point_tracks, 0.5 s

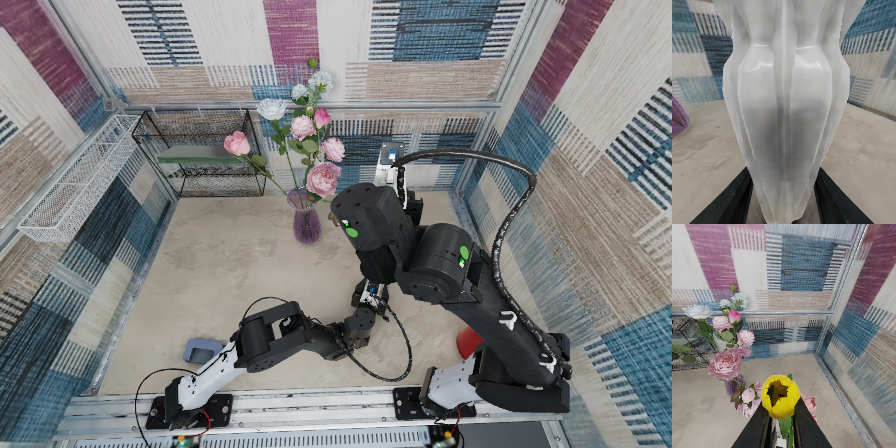R 90 -67 499, 17 -65 74, 99 9 -15, 16. L 121 173 874, 34 -71 61, 94 27 -21, 54. Camera 857, -1 -62 -79
0: (385.1, 231.3, 0.409)
1: (377.5, 184.6, 0.501)
2: (398.4, 185.9, 0.496)
10: (365.0, 316.6, 0.800)
11: (387.7, 284.5, 0.867)
12: (364.2, 277.0, 0.882)

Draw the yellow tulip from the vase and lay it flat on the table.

0: (386.3, 230.8, 0.408)
1: (383.1, 184.1, 0.498)
2: (394.8, 185.0, 0.495)
10: (365.0, 316.6, 0.800)
11: (386.5, 284.1, 0.867)
12: (365.4, 277.4, 0.881)
